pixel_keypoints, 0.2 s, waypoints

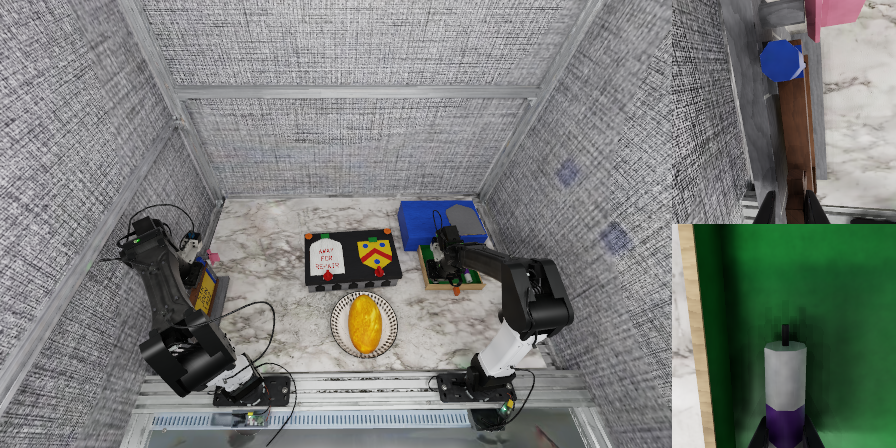R 345 180 967, -1 42 91, 100 0 1, 19. L -400 159 760, -14 48 87, 99 15 8, 18. Camera 889, 0 -63 -77

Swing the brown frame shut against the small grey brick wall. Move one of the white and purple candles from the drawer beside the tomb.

R614553472598569476604569475 L338562488363587490346583489
